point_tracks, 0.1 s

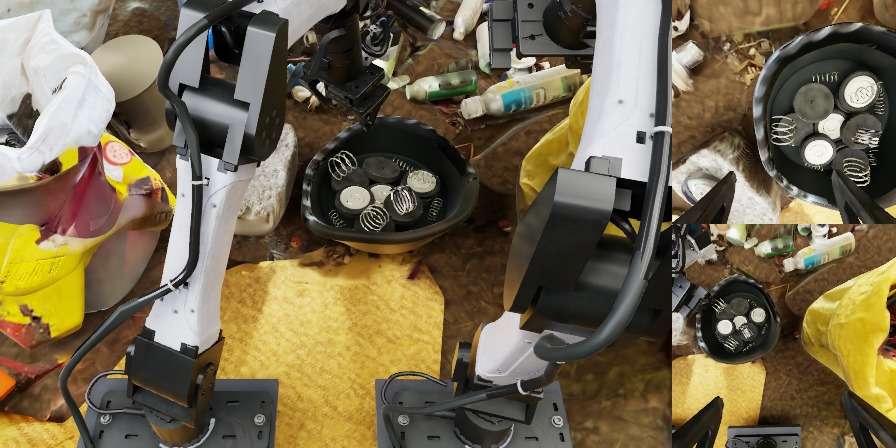R 215 -167 632, 0 18 98, 100 -1 0, 92. L 17 -168 899, 11 51 86, 75 52 -40, 74. Camera 754, 1 -62 -79
0: (586.9, 3.4, 0.514)
1: (487.1, 65.6, 0.632)
2: (593.6, 64.4, 0.632)
10: (339.3, 51.0, 0.796)
11: (372.2, 125.7, 0.880)
12: (324.1, 97.8, 0.918)

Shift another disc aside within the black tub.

0: (586.9, 3.3, 0.514)
1: (487.1, 65.4, 0.632)
2: (593.7, 64.2, 0.632)
10: (366.2, 60.2, 0.812)
11: (394.0, 136.4, 0.891)
12: (351.8, 105.1, 0.934)
